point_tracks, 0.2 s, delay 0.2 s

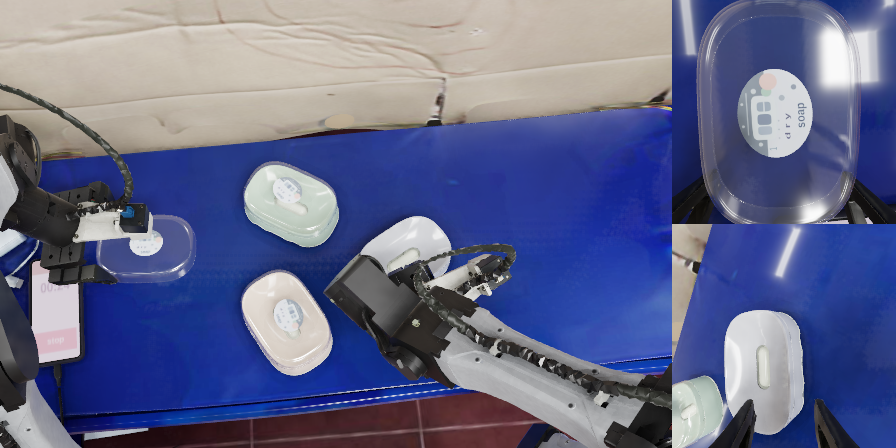R 110 81 898, 19 -22 96, 48 87 11, 43. L -304 32 951, 39 34 86, 1 93 -37, 87. Camera 932, 0 -40 -92
0: (413.5, 320.3, 0.783)
1: (409.9, 265.8, 0.895)
2: (432.9, 308.4, 0.901)
10: (45.4, 217.3, 0.848)
11: (107.1, 285.8, 0.931)
12: (115.9, 211.6, 0.970)

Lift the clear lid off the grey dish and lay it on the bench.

0: (414.3, 320.0, 0.783)
1: (412.0, 265.8, 0.894)
2: (434.8, 307.8, 0.900)
10: (45.2, 226.3, 0.849)
11: (108.3, 290.2, 0.931)
12: (116.0, 228.1, 0.968)
